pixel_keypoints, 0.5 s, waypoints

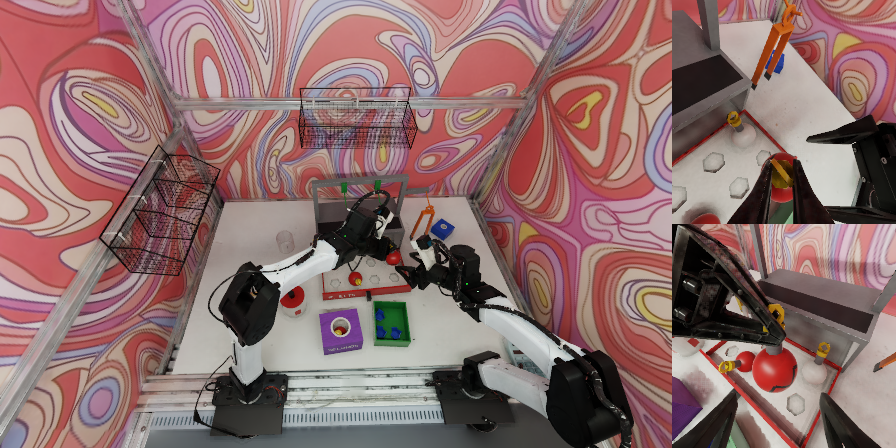R 214 117 839, -64 -22 73, 73 -47 50, 69. L 166 67 843, 74 8 67, 65 23 -73, 18. Camera 891, -1 -64 -77

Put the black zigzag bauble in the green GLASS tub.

R599574514556565516571544510 L528531504558535508550531500
